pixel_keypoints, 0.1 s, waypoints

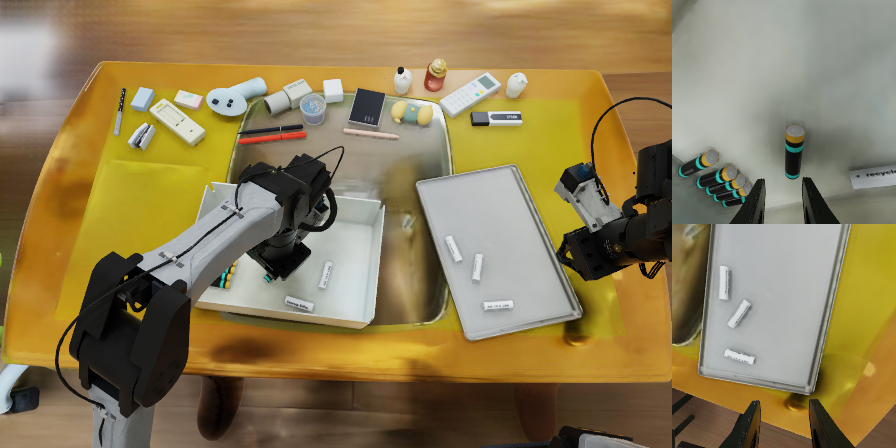R 351 41 706, -12 17 98, 92 -34 18, 36. L -111 68 826, -18 42 89, 74 65 -16, 27. Camera 818, 0 -44 -90

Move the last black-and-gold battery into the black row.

R795525500719553499753531500 L444520494449577495427546496
